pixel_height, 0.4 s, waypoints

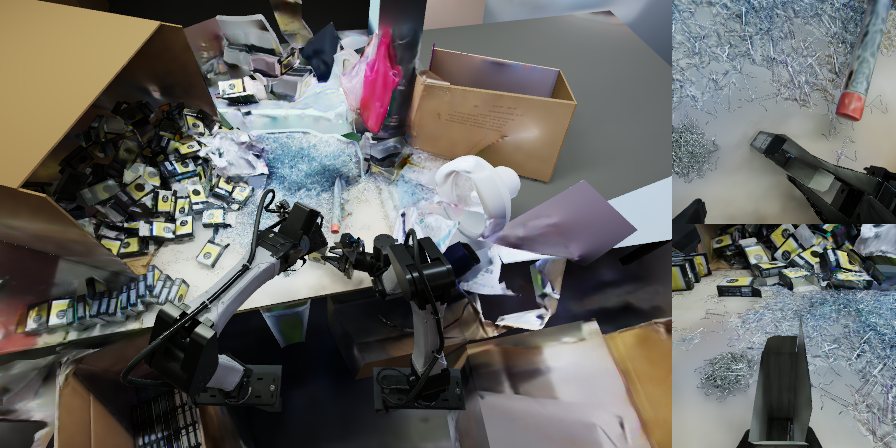R -17 924 447, -94 16 30, 31 3 95, 22. L -72 825 434, 12 84 53, 90 -32 31, 78. Camera 978, 1 86 51, 100 -1 0

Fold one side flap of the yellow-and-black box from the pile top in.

R327255050499500500497 L309246138521536523501
